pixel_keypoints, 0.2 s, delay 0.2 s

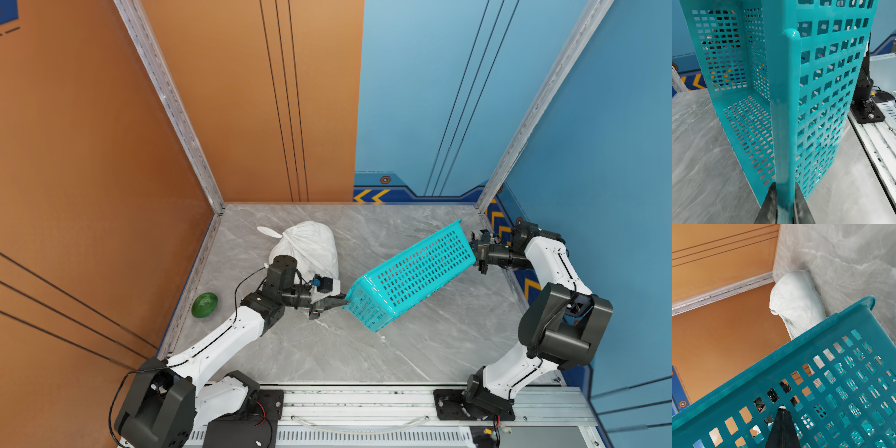R 340 75 798, -88 -8 48, 16 88 45, 0. L 23 197 717, 97 14 20, -1 85 -53, 11. Camera 880, 0 -65 -76

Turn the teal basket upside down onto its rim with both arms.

R662551499614538492614547491 L467607514514613492513603492
